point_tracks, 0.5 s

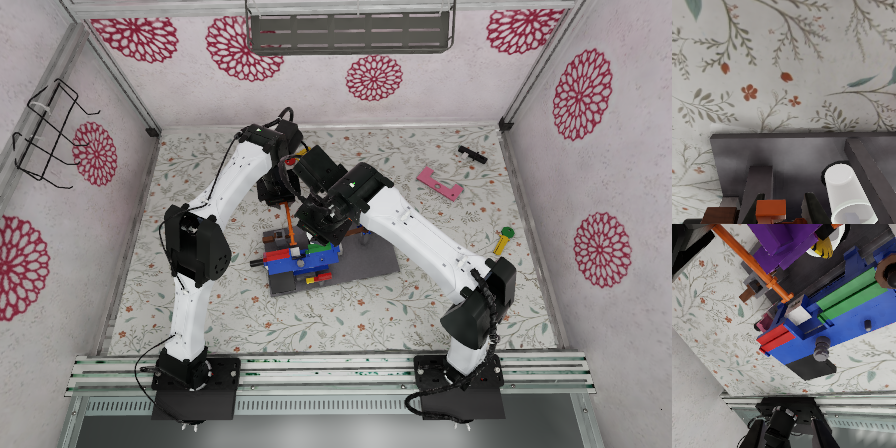R -58 19 739, -42 34 84, 78 60 15, 23. L -137 -53 912, 2 46 89, 98 -18 7, 22. Camera 905, -2 -44 -90
0: (332.0, 211.8, 0.638)
1: (300.9, 226.7, 0.735)
2: (316.9, 238.8, 0.742)
10: (275.7, 177.4, 0.805)
11: (291.7, 202.3, 0.913)
12: (276.0, 205.1, 0.911)

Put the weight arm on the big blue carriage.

0: (318.4, 220.2, 0.687)
1: (294.1, 237.5, 0.786)
2: (309.4, 249.2, 0.787)
10: (275.7, 177.5, 0.805)
11: (287.6, 203.1, 0.913)
12: (280.1, 204.5, 0.911)
